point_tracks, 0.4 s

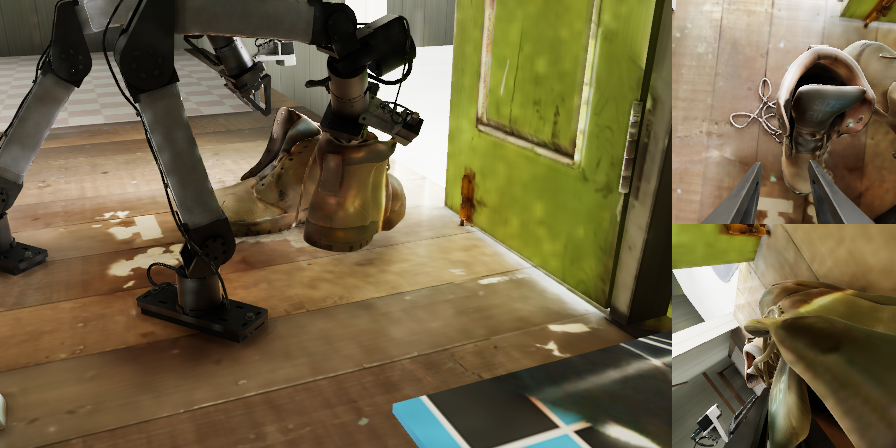R 26 -147 1076, 6 40 91, -34 87 -36, 22. L -149 -232 1281, 38 75 55, 48 35 -81, 48. Camera 493, 0 -93 -38
0: (348.9, 92.7, 0.966)
1: (356.0, 125.0, 1.083)
2: (347.8, 145.5, 1.068)
10: (232.2, 52.4, 1.215)
11: (267.1, 110.1, 1.254)
12: (254.0, 103.0, 1.309)

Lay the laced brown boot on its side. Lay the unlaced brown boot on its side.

0: (349.0, 92.6, 0.966)
1: (354.0, 130.1, 1.079)
2: (350.0, 140.0, 1.072)
10: (240.3, 52.8, 1.222)
11: (278.3, 107.7, 1.263)
12: (265.1, 100.5, 1.317)
